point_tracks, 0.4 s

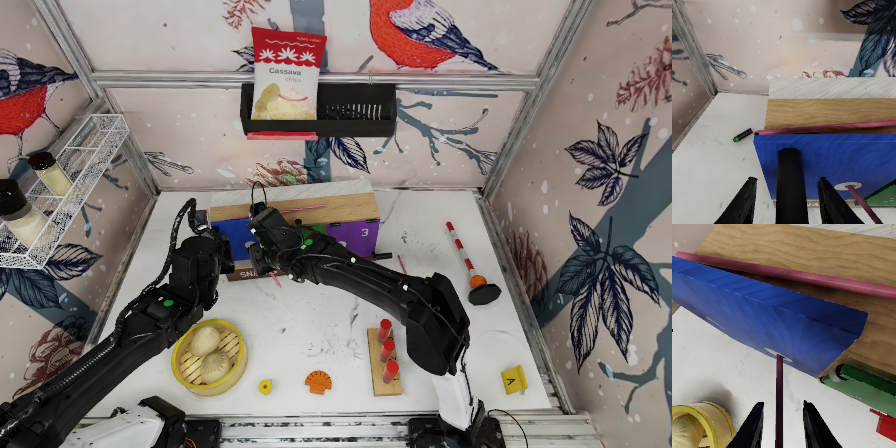R -175 68 824, -50 3 87, 82 -31 48, 26. L -275 36 784, -14 -50 86, 99 -9 11, 41. Camera 883, 2 -63 -77
0: (280.3, 255.0, 0.720)
1: (253.0, 256.0, 0.813)
2: (271.0, 249.1, 0.835)
10: (204.7, 272.7, 0.682)
11: (228.1, 238.6, 0.788)
12: (200.3, 241.2, 0.781)

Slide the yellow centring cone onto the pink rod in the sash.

0: (292.5, 263.3, 0.659)
1: (259.3, 266.2, 0.748)
2: (280.3, 256.9, 0.775)
10: (188.7, 295.4, 0.633)
11: (215.0, 259.1, 0.744)
12: (184.2, 261.2, 0.733)
